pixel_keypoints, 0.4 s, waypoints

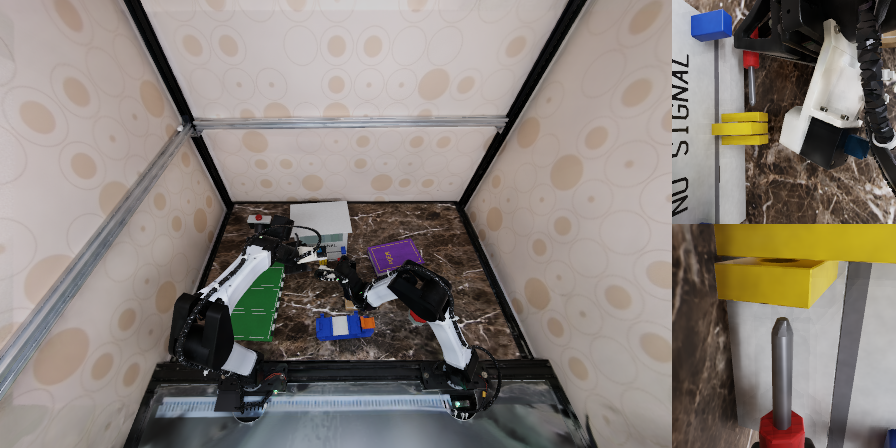R 32 142 991, -12 -49 87, -3 -87 -49, 15. L -97 131 852, 45 31 84, 7 92 -38, 45. Camera 887, 0 -64 -76

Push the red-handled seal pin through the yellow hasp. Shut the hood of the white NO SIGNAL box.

R511583500506557497506550503 L450546500472573498472541502
